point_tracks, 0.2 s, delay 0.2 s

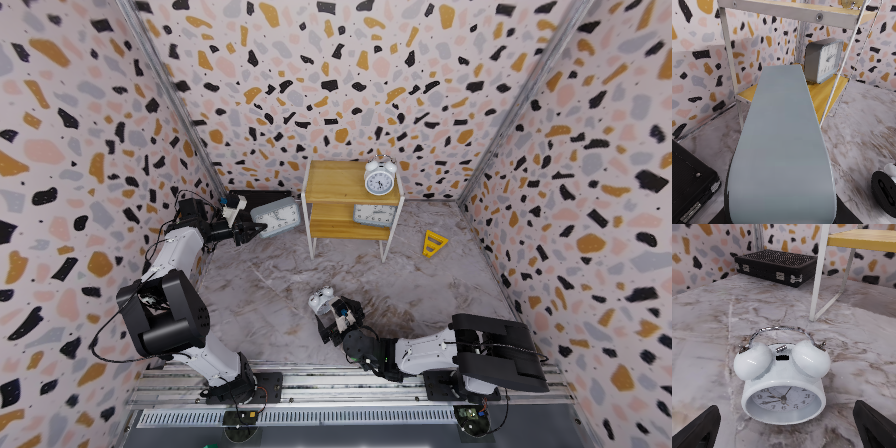R -14 263 697, -55 -42 73, 82 -46 35, 92. L -237 -5 715, 85 -21 49, 51 60 -62, 42. Camera 791, 2 -64 -77
0: (355.3, 339.8, 0.610)
1: (316.1, 320.2, 0.677)
2: (346.1, 298.7, 0.717)
10: (219.2, 231.1, 0.656)
11: (264.0, 228.5, 0.695)
12: (258.0, 216.9, 0.734)

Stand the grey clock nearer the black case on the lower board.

0: (354.8, 339.4, 0.606)
1: (315.0, 318.9, 0.670)
2: (345.8, 297.7, 0.712)
10: (219.1, 230.2, 0.654)
11: (263.2, 225.8, 0.695)
12: (259.1, 217.0, 0.724)
